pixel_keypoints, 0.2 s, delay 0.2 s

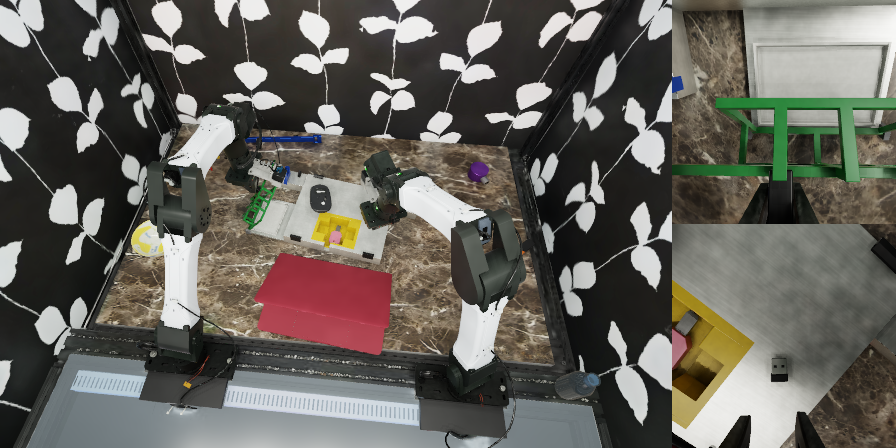R 104 -9 984, -13 28 95, 93 -30 21, 28. L -228 -101 1031, 10 55 83, -26 82 -51, 12. Camera 909, 2 -54 -84

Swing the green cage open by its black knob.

R551472500532498501547492499 L390400516404450515408441511
